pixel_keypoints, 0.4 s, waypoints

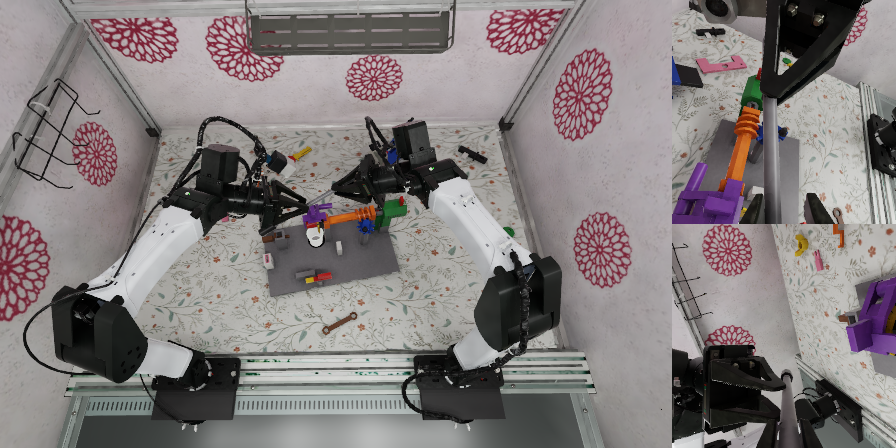R 7 -78 749, -89 11 44, 41 59 70, 10. L -73 -41 744, 92 7 39, 25 66 -71, 24. Camera 905, -2 -44 -90

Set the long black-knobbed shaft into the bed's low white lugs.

R556432500502441504505450495 L415465512473483514468463519
